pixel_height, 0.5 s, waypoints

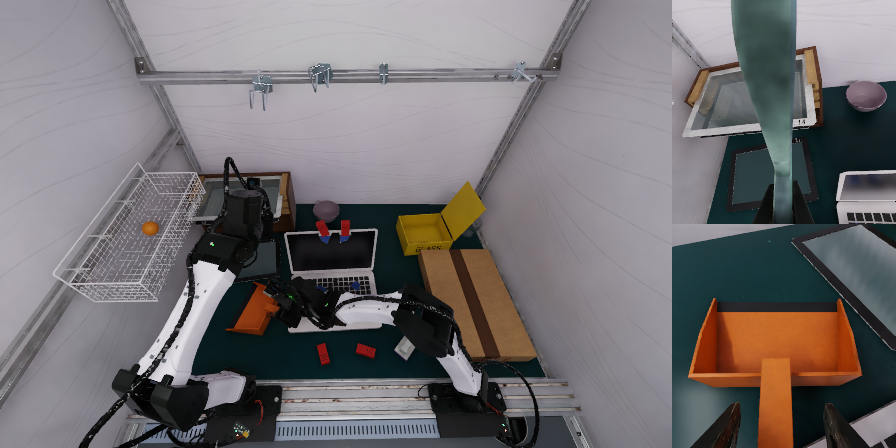R -186 819 370, -74 61 26, 33 -1 94, 54. L -219 532 508, -16 49 86, 97 24 5, 11. Camera 890, 0 75 66, 100 0 0

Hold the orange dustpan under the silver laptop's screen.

R277309063499499500501 L256214358500500500489
